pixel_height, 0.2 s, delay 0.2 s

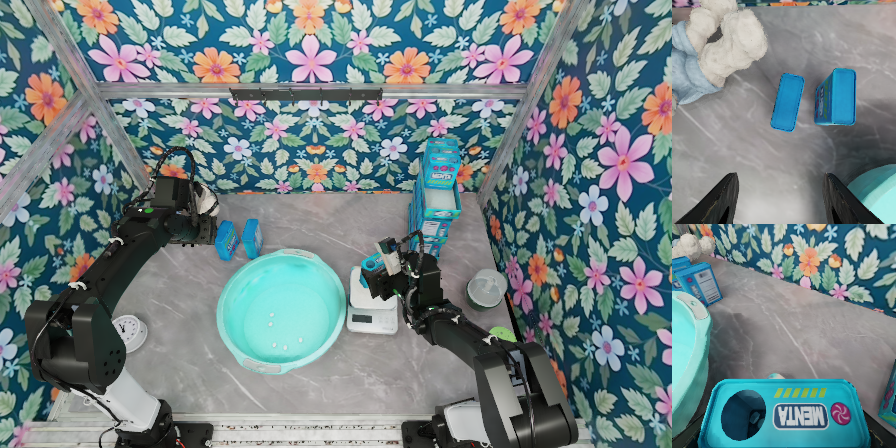R 106 761 480, -49 41 77, 84 -2 55, 80. L -339 715 549, 2 83 55, 100 0 -3, 60. Camera 905, 0 78 63, 100 0 0

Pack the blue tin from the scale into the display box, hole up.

R389247204498518501490 L219227180493501501499
